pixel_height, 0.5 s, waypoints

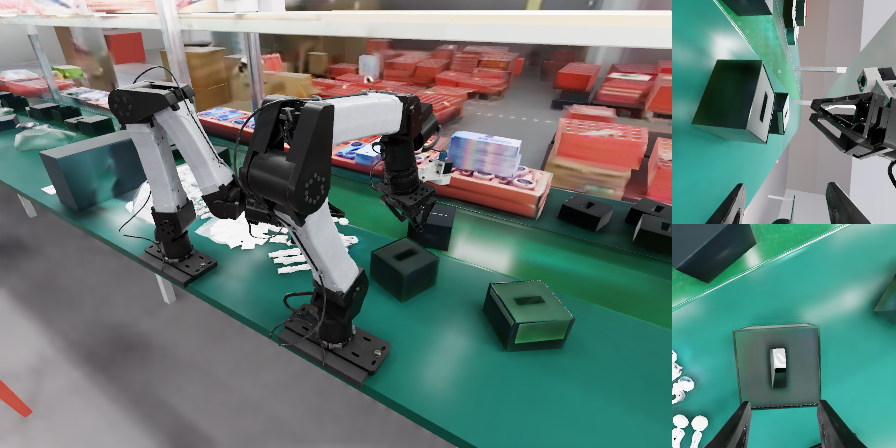R 150 383 645, 25 95 16, 54 0 -84, 49. L -3 409 672, 97 19 -13, 19 -98 -3, 59. Camera 545, -1 52 86, 100 1 0

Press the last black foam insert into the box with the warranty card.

done
